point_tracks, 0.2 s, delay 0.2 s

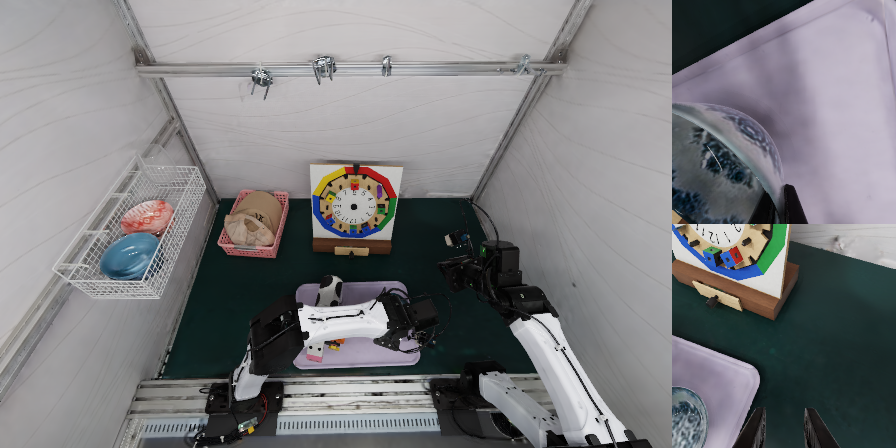R 304 113 757, -28 -15 95, 93 -30 23, 27. L 149 299 783, 10 38 92, -32 89 -33, 5. Camera 881, 0 -64 -77
0: (478.6, 279.3, 0.643)
1: (438.0, 267.5, 0.752)
2: (452.1, 261.8, 0.763)
10: (391.4, 326.7, 0.672)
11: (386.7, 332.2, 0.779)
12: (388.9, 323.6, 0.787)

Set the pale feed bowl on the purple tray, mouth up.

0: (478.5, 279.4, 0.643)
1: (437.8, 267.6, 0.752)
2: (452.2, 261.8, 0.763)
10: (391.8, 329.2, 0.680)
11: (387.9, 331.7, 0.789)
12: (389.6, 324.7, 0.795)
